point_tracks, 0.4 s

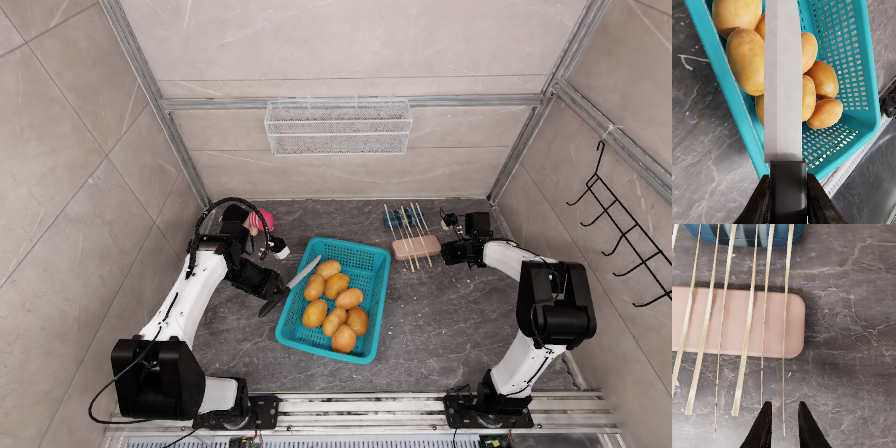R 359 92 980, -12 13 98, 97 -19 15, 19. L -140 173 768, 57 49 66, 73 5 -68, 24. Camera 883, -1 -65 -76
0: (467.1, 251.1, 0.862)
1: (441.1, 253.7, 0.977)
2: (452.3, 251.2, 0.983)
10: (244.4, 274.1, 0.689)
11: (286.2, 294.1, 0.753)
12: (275.7, 290.6, 0.782)

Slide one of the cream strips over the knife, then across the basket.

0: (467.3, 252.4, 0.866)
1: (441.3, 255.4, 0.981)
2: (452.1, 252.9, 0.987)
10: (244.4, 268.7, 0.683)
11: (285.2, 285.1, 0.757)
12: (280.6, 283.3, 0.771)
